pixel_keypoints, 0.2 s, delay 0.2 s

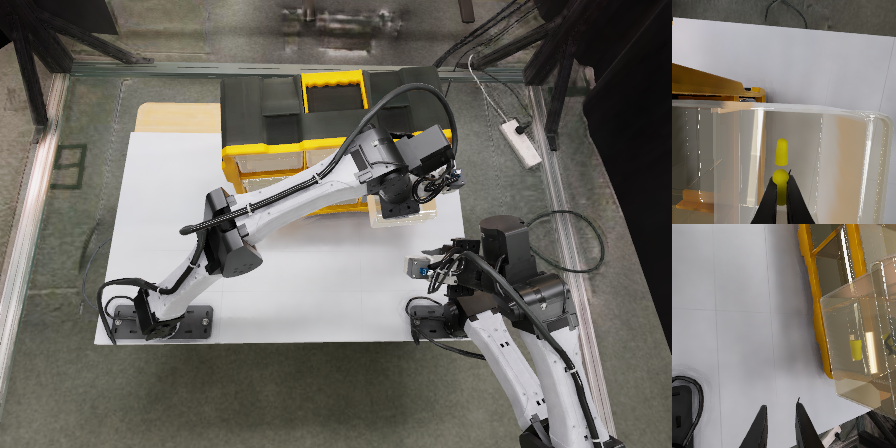R 174 66 815, -54 -14 83, 9 -99 -10, 17. L 129 -47 834, 28 18 94, 13 96 -23, 5. Camera 934, 5 -35 -93

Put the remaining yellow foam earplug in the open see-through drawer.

R643574500591564500593539501 L559442521569475518567462517
